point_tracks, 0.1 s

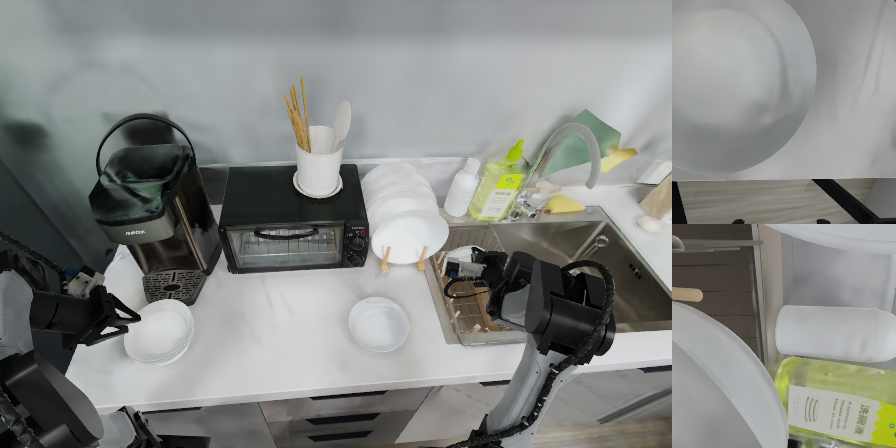R 376 74 953, -12 -51 85, 4 -86 -51, 5. L -396 189 672, 43 36 83, 74 -67 -9, 31. Camera 813, 3 -68 -73
0: (497.7, 280.0, 0.850)
1: (474.0, 255.3, 0.959)
2: (476.3, 247.6, 0.946)
10: (61.0, 313.6, 0.573)
11: (137.7, 314.6, 0.670)
12: (119.2, 331.9, 0.675)

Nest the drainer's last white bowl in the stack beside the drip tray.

0: (510.1, 279.1, 0.790)
1: (481.0, 261.8, 0.906)
2: (482.2, 254.6, 0.900)
10: (94.7, 309.8, 0.559)
11: (167.6, 309.6, 0.659)
12: (148.1, 330.8, 0.659)
